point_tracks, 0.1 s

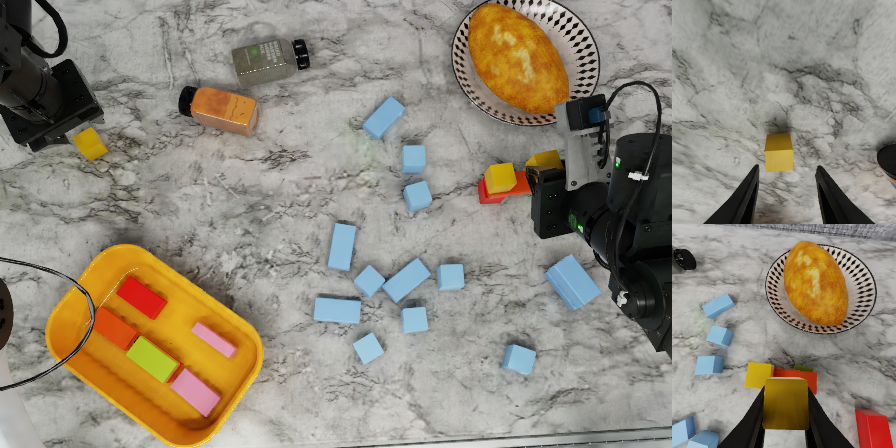R 247 -63 671, -17 -48 86, 97 -21 8, 29. L -338 -130 748, 3 16 99, 86 -51 5, 49. Camera 749, 0 -25 -97
0: (603.9, 218.9, 0.568)
1: (525.6, 175.2, 0.669)
2: (564.3, 166.7, 0.673)
10: (28.0, 90.2, 0.629)
11: (103.0, 112.7, 0.750)
12: (56.6, 139.1, 0.746)

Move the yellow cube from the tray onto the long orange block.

0: (608.1, 215.2, 0.585)
1: (549.4, 160.4, 0.682)
2: (565.6, 157.9, 0.682)
10: (29.2, 92.7, 0.634)
11: (101.5, 118.4, 0.755)
12: (55.3, 144.4, 0.748)
